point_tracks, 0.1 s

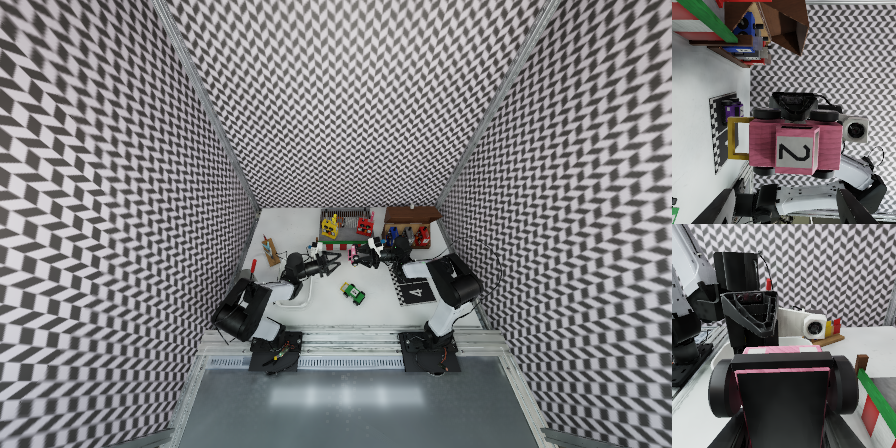R 88 133 805, -100 0 0, 0 -77 64, 42. L 8 152 796, 94 -25 23, 1 -65 -76, 64. Camera 896, -1 -63 -77
0: (384.6, 255.0, 0.805)
1: (357.1, 261.5, 0.785)
2: (356.1, 248.9, 0.824)
10: (310.3, 268.7, 0.768)
11: (338.1, 254.8, 0.764)
12: (337.7, 264.8, 0.827)

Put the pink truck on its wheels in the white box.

0: (384.6, 255.0, 0.805)
1: (356.8, 257.2, 0.798)
2: (356.4, 253.1, 0.811)
10: (310.4, 268.5, 0.767)
11: (338.0, 254.4, 0.762)
12: (337.7, 264.1, 0.826)
